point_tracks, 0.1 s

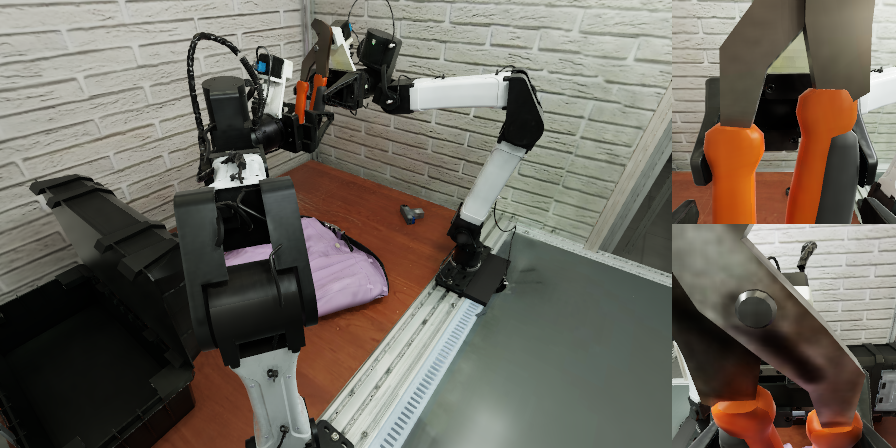R -41 -238 626, -63 39 -67, -78 -34 53, 67. L -51 -204 637, 63 -50 59, 77 35 -53, 90. Camera 606, 0 -82 -58
0: (352.7, 85.1, 0.707)
1: (331.8, 96.6, 0.604)
2: (296.1, 89.6, 0.649)
10: (258.9, 136.4, 0.566)
11: (331.2, 119.4, 0.608)
12: (287.6, 108.4, 0.666)

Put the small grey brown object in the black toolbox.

0: (352.7, 85.1, 0.707)
1: (323.0, 94.9, 0.614)
2: (304.0, 91.2, 0.639)
10: (259.5, 138.2, 0.568)
11: (322.8, 119.2, 0.622)
12: (294.9, 112.4, 0.658)
